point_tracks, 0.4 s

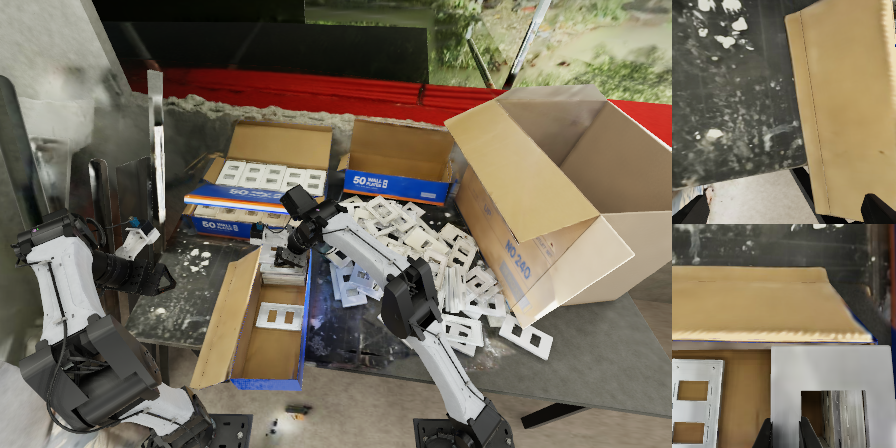R -150 95 864, -59 50 63, 5 -76 65, 16. L -398 127 721, 24 36 90, 96 6 -27, 88. Camera 841, 3 -64 -76
0: (302.7, 238.4, 0.789)
1: (277.6, 265.9, 0.853)
2: (279.8, 254.6, 0.876)
10: (106.7, 269.5, 0.612)
11: (174.6, 285.0, 0.706)
12: (134.5, 279.5, 0.735)

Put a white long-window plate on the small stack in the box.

0: (301.6, 248.3, 0.820)
1: (280.4, 270.9, 0.896)
2: (281.6, 264.5, 0.908)
10: (106.8, 269.5, 0.612)
11: (174.9, 285.1, 0.706)
12: (134.4, 279.5, 0.736)
